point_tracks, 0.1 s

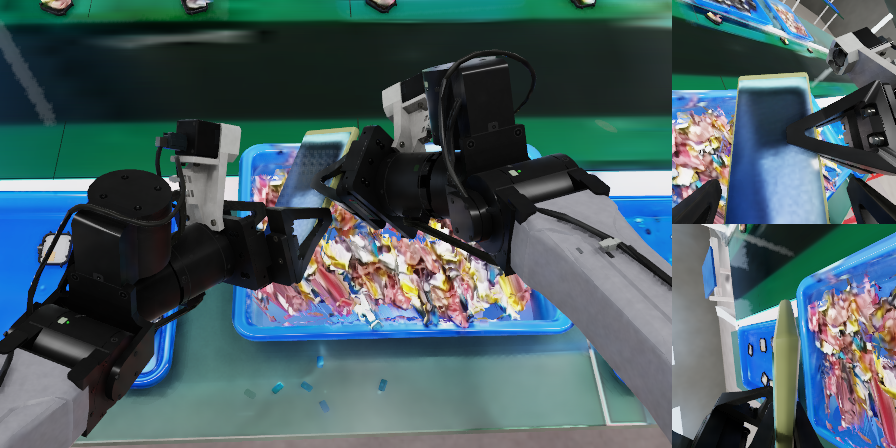R -9 -40 626, -72 -6 69, 60 45 66, 11. L -49 -9 609, 66 -37 65, 72 9 -68, 91. Camera 715, 3 -48 -88
0: (425.6, 185.6, 0.543)
1: (317.9, 176.2, 0.616)
2: (336.8, 191.3, 0.636)
10: (184.2, 265.0, 0.531)
11: (326.5, 219.4, 0.571)
12: (249.7, 209.8, 0.647)

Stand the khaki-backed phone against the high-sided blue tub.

0: (427.3, 184.2, 0.539)
1: (321.2, 178.1, 0.614)
2: (333.6, 187.5, 0.628)
10: (143.5, 278.6, 0.506)
11: (294.3, 234.3, 0.553)
12: (214.9, 225.4, 0.626)
